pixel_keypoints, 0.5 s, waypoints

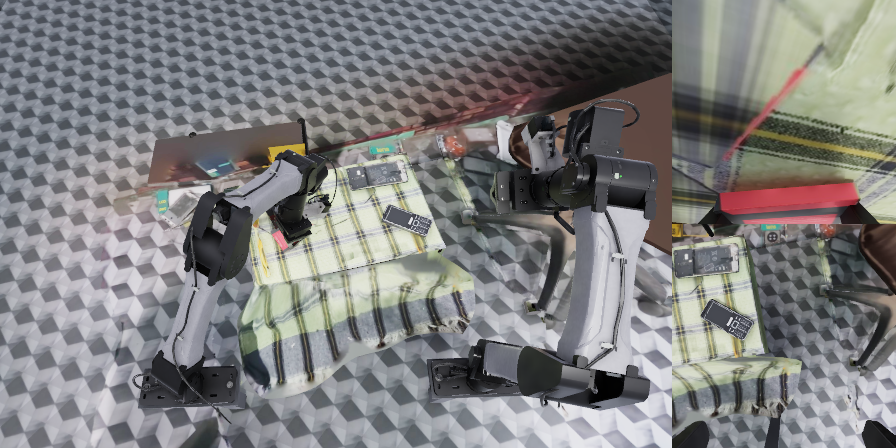R 329 -58 726, -2 -4 100, 100 -6 2, 92. L -127 29 1042, -21 58 79, 55 73 -39, 63. Camera 950, -2 -46 -89

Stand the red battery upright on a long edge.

R698442567636468548685443562 L455464473456524479443494473
